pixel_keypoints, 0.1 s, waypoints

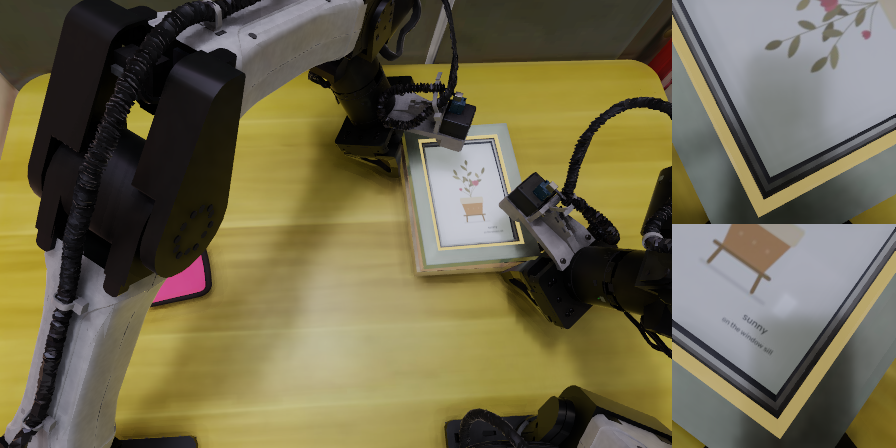R 221 49 557, -33 -2 94, 77 -59 26, 42. L 79 -87 608, 42 50 76, -37 86 -35, 42. Camera 546, 3 -36 -93

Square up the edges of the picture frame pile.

R771578503668592504702544505 L528305501549432505564379505
